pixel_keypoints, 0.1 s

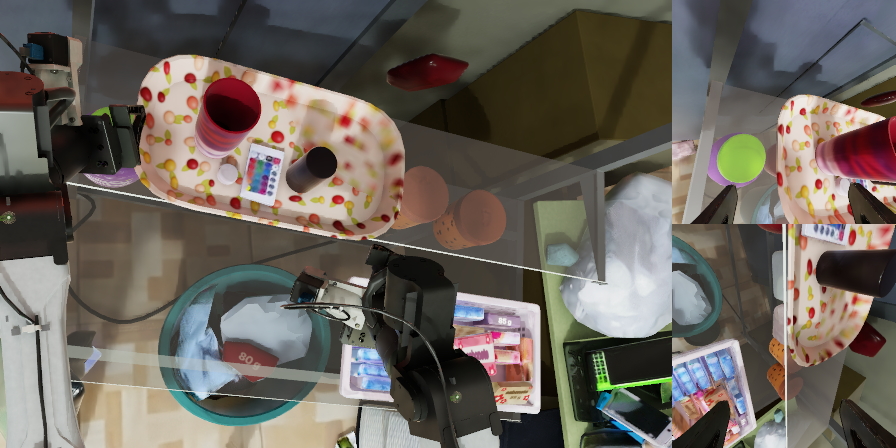R 43 69 825, -19 -39 90, 30 -90 -32, 80. L -266 -128 743, 19 -52 83, 98 6 -18, 80. Camera 1071, 39 -20 -90

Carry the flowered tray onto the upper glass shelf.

R558653499520629500546524497 L214402496314335496232330497
